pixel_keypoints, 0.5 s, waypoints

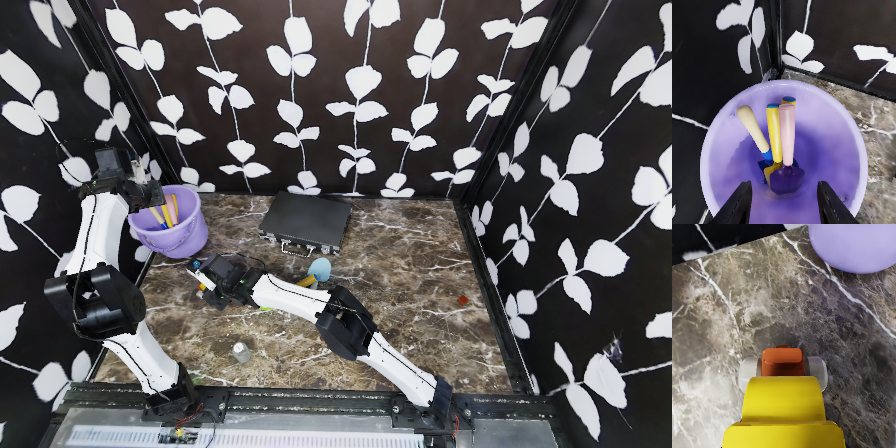R -355 192 867, -65 20 73, 44 -68 58, 32. L -527 -76 856, -22 -3 97, 95 -24 21, 47. Camera 875, 2 -64 -77

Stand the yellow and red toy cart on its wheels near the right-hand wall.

R429587451407590470412582448 L337479518370494510344489524
